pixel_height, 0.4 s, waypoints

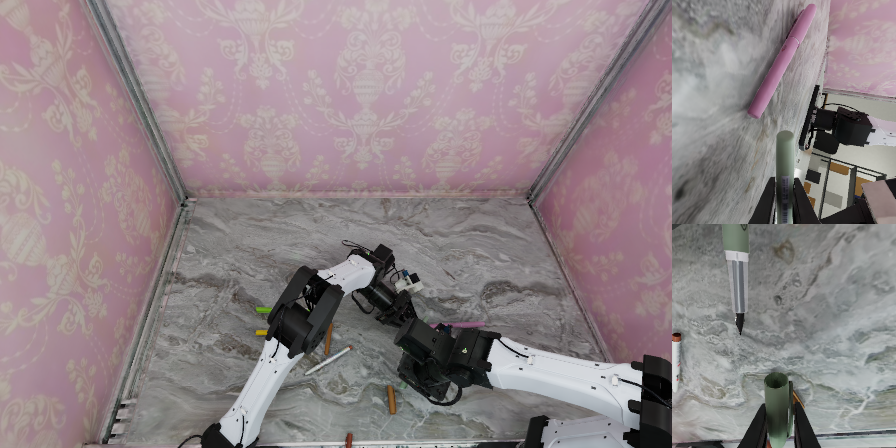R 172 827 244, -24 96 13, 81 28 -52, 17. L 212 852 370, 75 36 -55, 32 -93 -17, 10. Camera 891, 1 78 63, 100 -2 0

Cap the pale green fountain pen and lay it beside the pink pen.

R401370071504506502494 L420324066500500493493
